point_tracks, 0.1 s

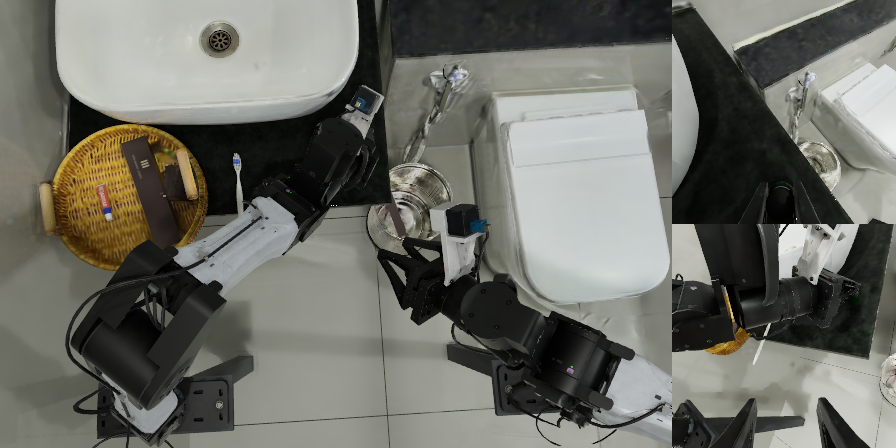R 82 37 669, -65 -49 58, 75 -30 58, 45. L 43 -148 818, 41 -57 71, 86 51 -9, 20. Camera 837, 0 -18 -98
0: (471.5, 305.5, 0.599)
1: (380.8, 260.4, 0.650)
2: (414.7, 243.7, 0.688)
10: (331.3, 168.4, 0.733)
11: (373.3, 137.9, 0.816)
12: (352.1, 125.8, 0.820)

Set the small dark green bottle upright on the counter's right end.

0: (471.8, 306.3, 0.598)
1: (380.7, 261.1, 0.649)
2: (415.0, 244.1, 0.687)
10: (331.5, 174.7, 0.747)
11: (369.6, 145.1, 0.835)
12: (350.6, 134.5, 0.838)
